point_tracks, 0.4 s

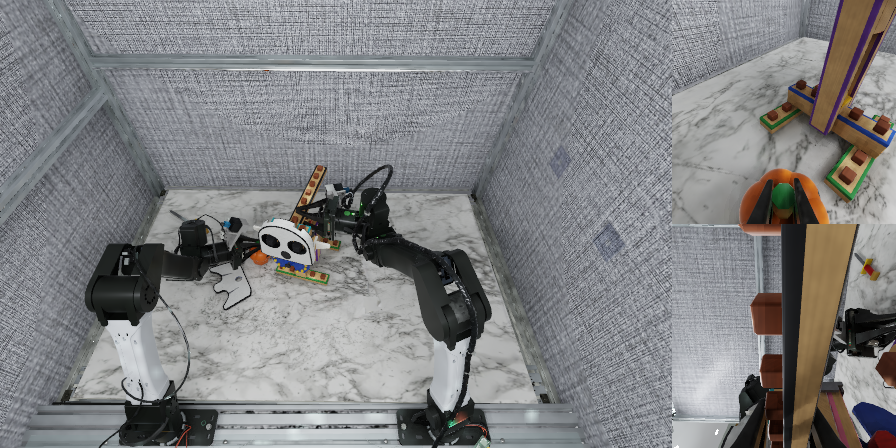R -84 -25 822, -98 -15 10, -2 63 78, 27. L -231 60 987, 84 -17 52, 50 64 -58, 14. Camera 869, 1 -64 -77
0: (349.8, 221.3, 0.811)
1: (301.2, 207.7, 0.804)
2: (302.3, 219.9, 0.841)
10: (216.5, 253.3, 0.924)
11: (260.1, 248.3, 0.977)
12: (255.9, 240.5, 0.996)

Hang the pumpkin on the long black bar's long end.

0: (350.3, 225.9, 0.831)
1: (303.1, 216.6, 0.835)
2: (303.5, 221.7, 0.850)
10: (214.5, 248.5, 0.908)
11: (258.0, 241.1, 0.962)
12: (255.6, 236.3, 0.973)
